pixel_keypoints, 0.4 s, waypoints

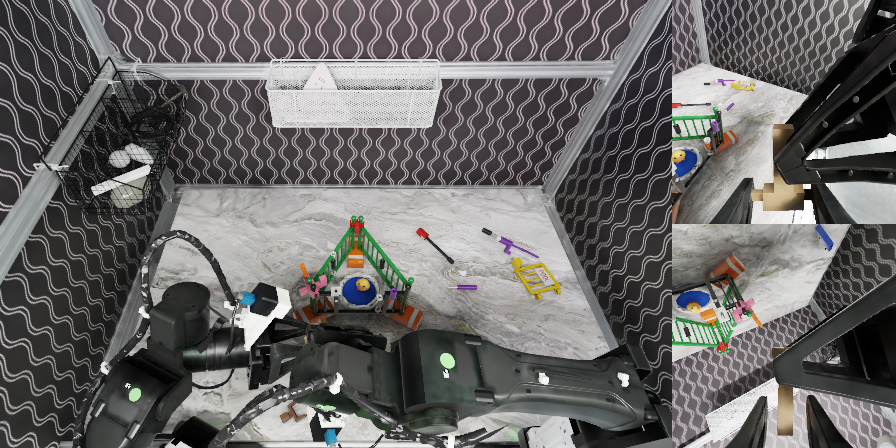R -21 156 578, -43 -15 89, -87 -21 -45, 29. L -43 176 599, 95 1 32, 25 60 -76, 43. Camera 891, -1 -63 -78

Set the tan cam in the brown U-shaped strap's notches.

R526714503501659504469655500 L389686500474697507468654494
